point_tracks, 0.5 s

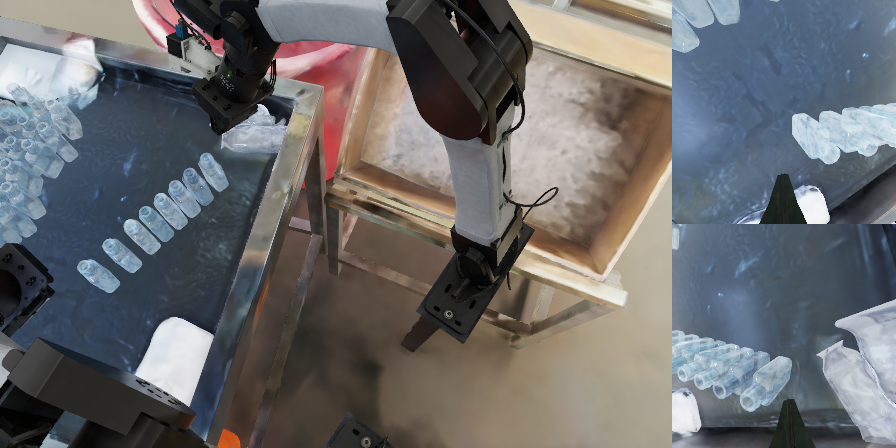R -173 -143 740, -44 47 77, 53 -55 64, 0. L -371 85 639, 3 8 100, 67 -74 4, 0. Camera 732, 0 -37 -93
0: (242.8, 70.0, 0.647)
1: (214.0, 130.1, 0.733)
2: (223.2, 124.2, 0.746)
10: (-25.9, 296.9, 0.519)
11: (50.2, 284.5, 0.639)
12: (39.3, 296.2, 0.639)

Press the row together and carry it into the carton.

0: (245.0, 96.7, 0.681)
1: (223.0, 153.7, 0.770)
2: (232.2, 147.8, 0.782)
10: (-3.7, 308.1, 0.563)
11: (72.6, 286.7, 0.681)
12: (63.6, 297.4, 0.683)
